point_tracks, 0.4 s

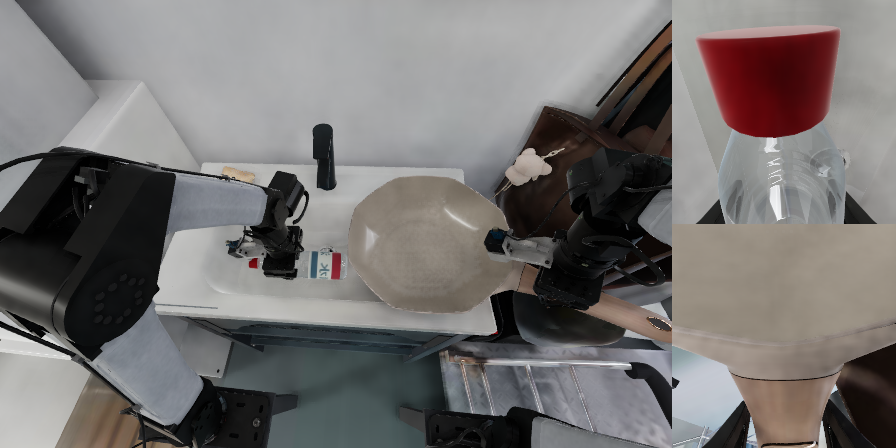R 360 105 455, 25 58 78, 56 -74 38, 52. L -104 92 637, 10 52 85, 7 -86 51, 62. Camera 560, -4 -52 -85
0: (585.8, 251.0, 0.362)
1: (546.8, 305.9, 0.442)
2: (558.0, 269.9, 0.469)
10: (277.0, 239.5, 0.535)
11: (294.1, 247.8, 0.658)
12: (288.6, 280.8, 0.615)

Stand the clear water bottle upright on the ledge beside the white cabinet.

0: (585.8, 251.0, 0.362)
1: (550.1, 295.2, 0.450)
2: (555.0, 279.7, 0.461)
10: (267.8, 227.6, 0.515)
11: (285.7, 239.2, 0.635)
12: (280.7, 264.9, 0.606)
